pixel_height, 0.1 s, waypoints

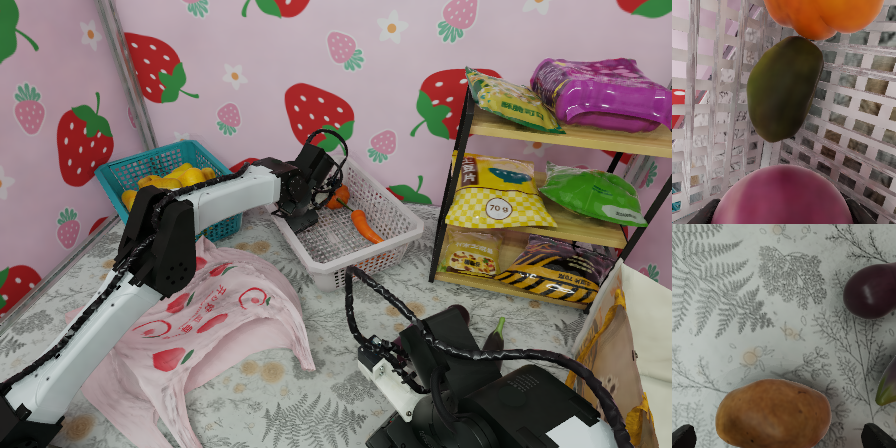R 88 536 244, -23 90 38, 74 -9 66, 90. L -103 577 756, -15 73 67, 51 64 -58, 64. Camera 615, 0 63 78, 100 0 0

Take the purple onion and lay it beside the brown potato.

R396399109510500513501 L295206050502500498488
